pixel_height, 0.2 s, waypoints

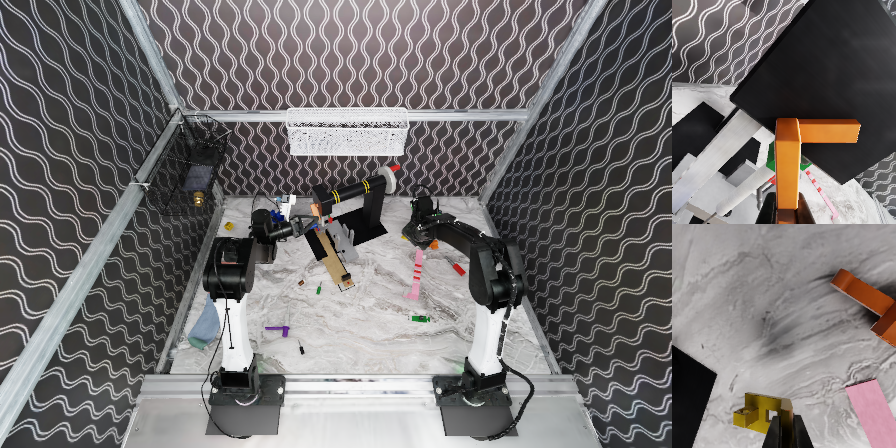R 280 837 610, 0 89 46, 72 32 -62, 6. L -76 737 616, 90 2 43, 32 -68 -65, 10. Camera 900, 0 78 63, 100 0 0

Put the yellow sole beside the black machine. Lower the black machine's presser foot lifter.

R411236097512505502494 L314219162518500507490
